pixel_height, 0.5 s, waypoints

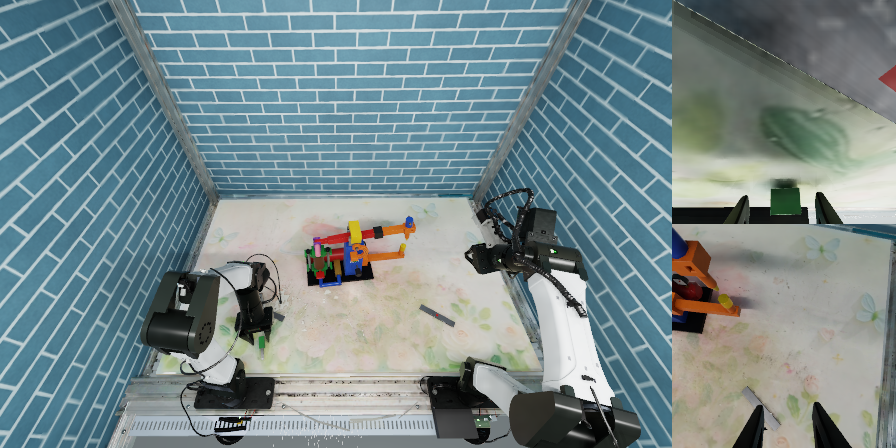R 356 602 399, -14 79 60, 97 0 23, 30. L -229 843 261, 8 91 -40, 98 0 20, 41. Camera 861, 0 77 64, 100 1 0

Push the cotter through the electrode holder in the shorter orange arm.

R474254259500500500500 L261339018501500500459
